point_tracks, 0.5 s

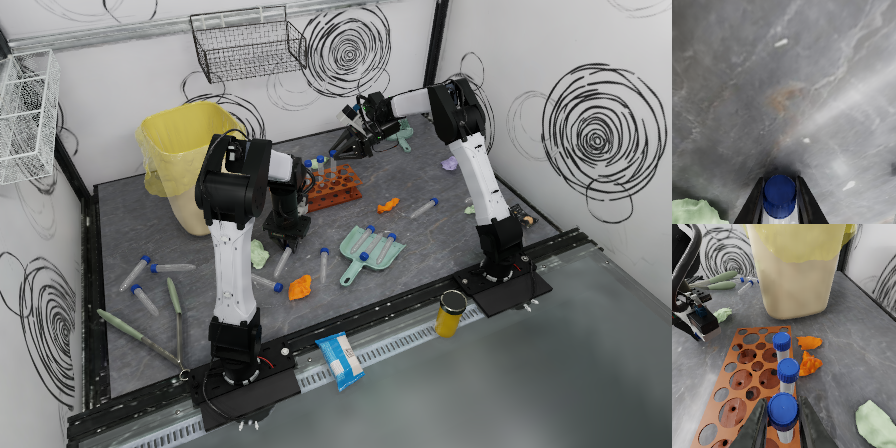R -1 -198 1191, -88 47 -7, -38 -59 71, 20. L -117 59 1062, 0 72 69, 96 20 -20, 20. Camera 792, 0 -72 -69
0: (372.9, 134.0, 1.200)
1: (338.5, 157.1, 1.177)
2: (333.1, 150.3, 1.205)
10: (285.5, 212.0, 0.979)
11: (297.0, 249.0, 1.058)
12: (282.0, 245.7, 1.066)

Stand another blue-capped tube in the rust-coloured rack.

0: (372.2, 137.5, 1.208)
1: (338.8, 161.5, 1.181)
2: (332.0, 153.1, 1.218)
10: (280.5, 192.1, 0.925)
11: (293.5, 224.9, 1.020)
12: (283.0, 222.7, 1.026)
